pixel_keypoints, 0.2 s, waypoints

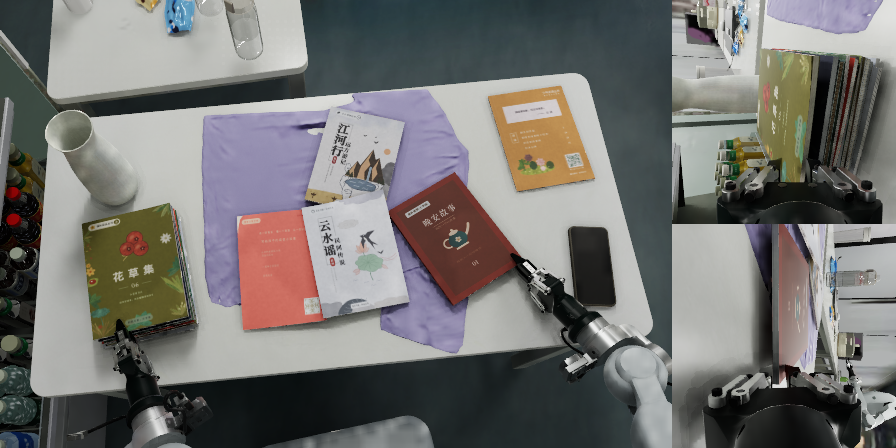R 348 69 1160, -51 -63 59, -18 -59 -78, 14. L -374 183 1045, -46 -62 64, 20 63 75, 25. Camera 1133, 0 -34 -94

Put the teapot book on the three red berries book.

R722617500678556495678548505 L305734500296665502282644498
